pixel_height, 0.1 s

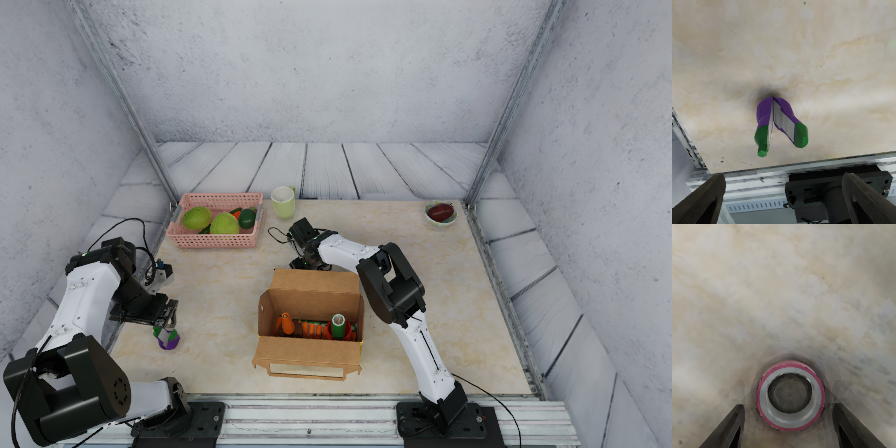R -90 852 561, -25 92 31, 78 0 62, 62. L -436 734 332, 1 100 0, 99 -1 -15, 85. Camera 875, 0 75 66, 100 -1 0

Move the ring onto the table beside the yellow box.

R307265053502500502501 L155321141500500500501
